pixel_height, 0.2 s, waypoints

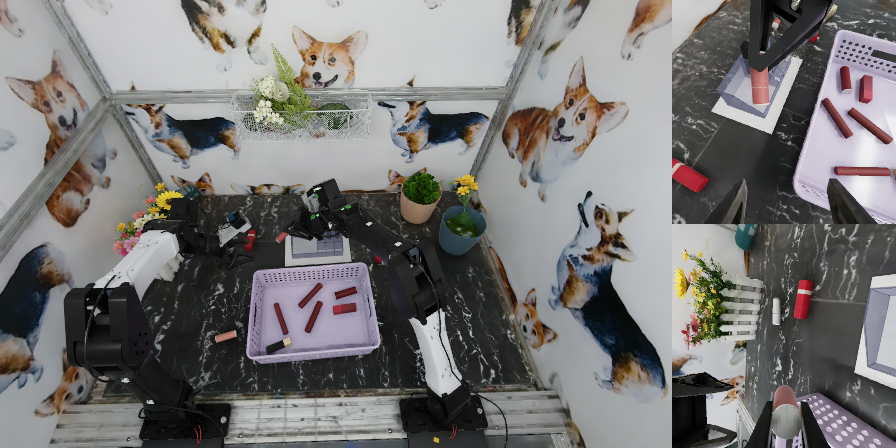R -135 725 577, -82 55 17, 57 81 13, 19. L -240 713 501, 72 62 30, 42 -6 -90, 57. Camera 889, 0 77 64, 100 0 0

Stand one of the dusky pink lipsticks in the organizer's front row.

R302230156519505462487 L233274146500500513499
